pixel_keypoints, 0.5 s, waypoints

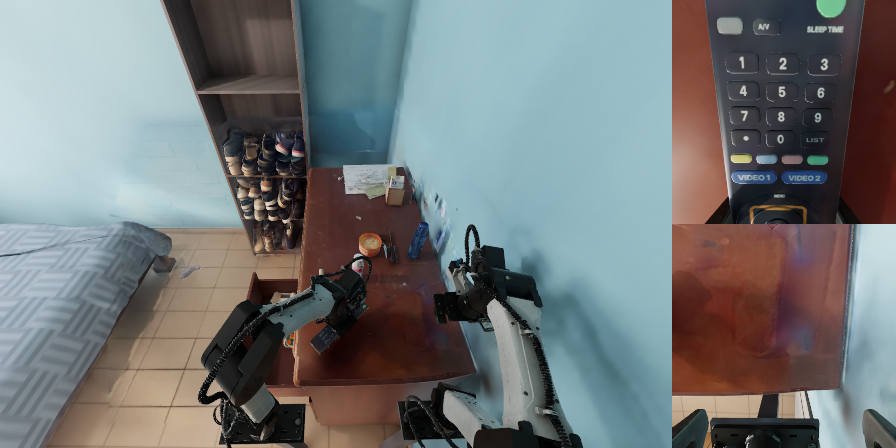R 308 232 665, 0 50 87, 100 -2 1, 92. L 13 313 798, 12 60 79, 69 52 -51, 50. Camera 839, 0 -70 -72

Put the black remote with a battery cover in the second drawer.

R639617500594633500640632500 L454621477472646492457632475
